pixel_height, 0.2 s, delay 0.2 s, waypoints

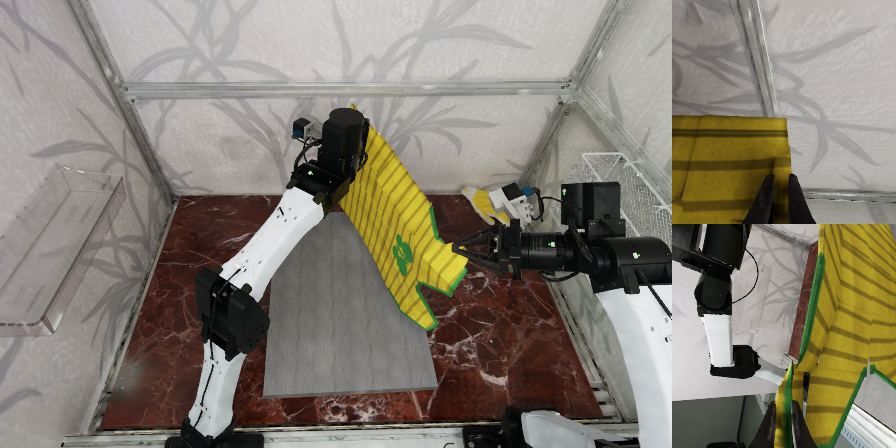R 206 490 368, -88 36 30, 43 88 21, 11. L 42 458 684, 18 9 98, 11 -99 7, 11. Camera 897, 0 76 65, 100 0 0

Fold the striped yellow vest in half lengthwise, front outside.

R445265384500500499489 L343133416494500512489
